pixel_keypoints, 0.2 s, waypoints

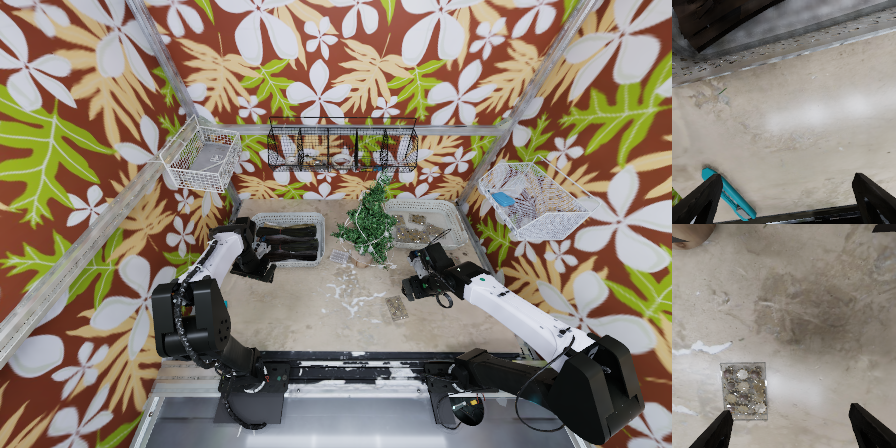R 273 220 734, -10 38 92, 97 -18 18, 86. L -273 186 753, -1 64 77, 97 19 -15, 90. Camera 800, 0 -63 -78

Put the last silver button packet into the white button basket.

R592618468557619480589606480 L412553499439585499408573500
